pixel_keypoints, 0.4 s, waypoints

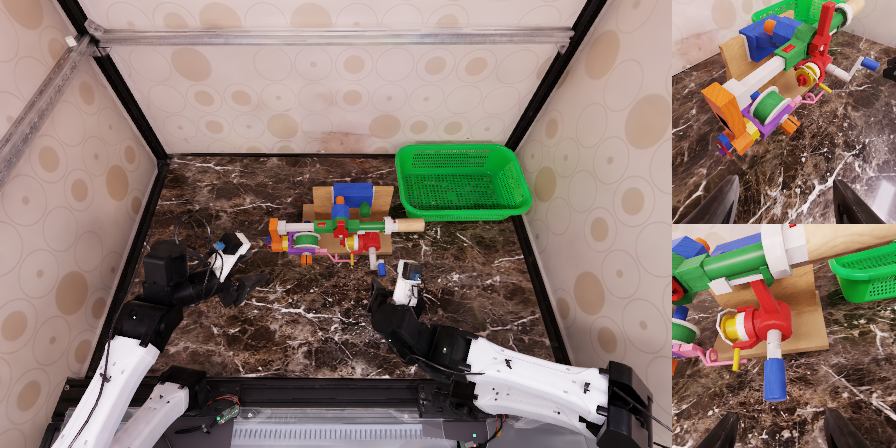R 116 135 799, -15 -53 84, 96 11 24, 54. L -175 90 753, 70 -23 67, 62 66 -42, 60. Camera 912, 0 -53 -85

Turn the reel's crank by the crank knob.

R571663464537594465571599469 L365592500429585498408541502
